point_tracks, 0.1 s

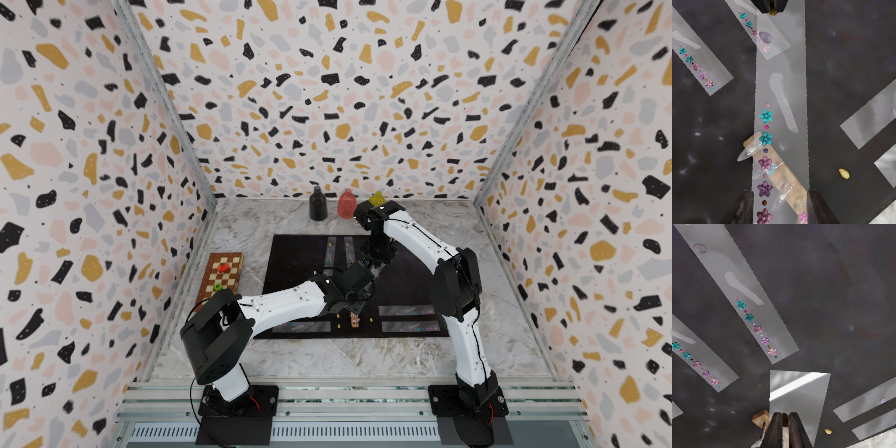R 131 133 915, 2 65 76, 84 40 -37, 6. L 60 213 845, 32 20 93, 81 45 -37, 31. Camera 878, 1 -65 -76
0: (379.5, 242.8, 0.823)
1: (372.6, 262.9, 0.919)
2: (379.5, 266.5, 0.910)
10: (344.6, 295.9, 0.734)
11: (363.0, 299.1, 0.835)
12: (349.0, 289.9, 0.854)

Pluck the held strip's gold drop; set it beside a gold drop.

0: (382.7, 239.8, 0.800)
1: (374.6, 259.3, 0.899)
2: (380.4, 262.4, 0.892)
10: (339.2, 295.7, 0.735)
11: (357.3, 298.5, 0.837)
12: (346.9, 290.9, 0.853)
